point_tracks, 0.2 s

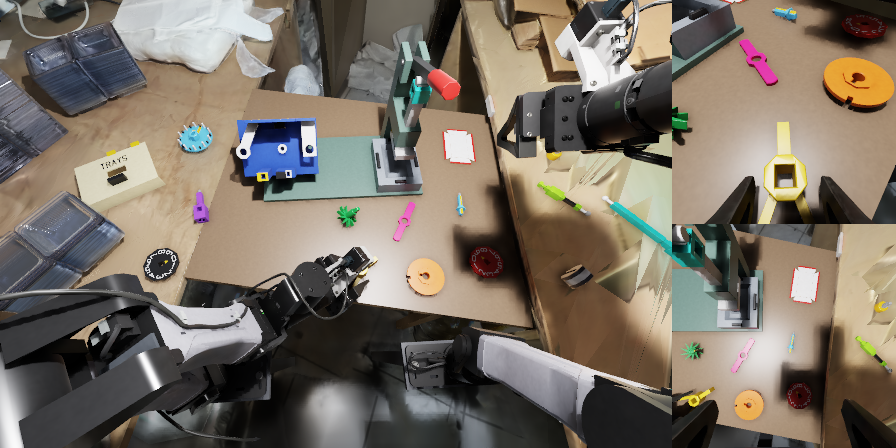R 269 -116 376, -3 -9 100, 100 -6 2, 92. L 42 101 584, 70 -21 68, 56 76 -34, 48. Camera 599, 1 -41 -91
0: (639.2, 106.8, 0.256)
1: (498.4, 138.0, 0.375)
2: (581.8, 133.3, 0.377)
10: (312.1, 295.9, 0.503)
11: (366.4, 287.0, 0.573)
12: (347.1, 260.0, 0.596)

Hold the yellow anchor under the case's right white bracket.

0: (639.3, 106.9, 0.256)
1: (498.4, 138.0, 0.374)
2: (581.8, 133.4, 0.377)
10: (313.2, 294.5, 0.501)
11: (368.2, 285.1, 0.570)
12: (348.5, 257.9, 0.593)
